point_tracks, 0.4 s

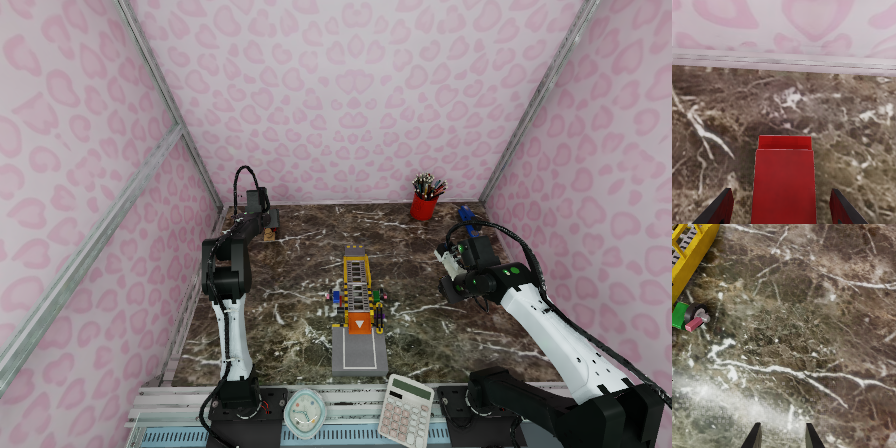R 308 179 781, -13 29 95, 94 -28 21, 28. L -266 -23 1084, -4 -7 100, 100 -6 4, 61. Camera 876, -2 -65 -76
0: (470.8, 284.0, 0.667)
1: (438.2, 290.5, 0.775)
2: (452.9, 284.8, 0.786)
10: (260.9, 219.7, 0.964)
11: (278.3, 217.4, 1.085)
12: (257.4, 218.7, 1.082)

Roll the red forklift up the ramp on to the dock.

0: (470.8, 284.0, 0.667)
1: (438.4, 290.4, 0.775)
2: (452.8, 284.9, 0.786)
10: (262.0, 220.8, 0.974)
11: (275.0, 219.1, 1.094)
12: (262.8, 219.7, 1.093)
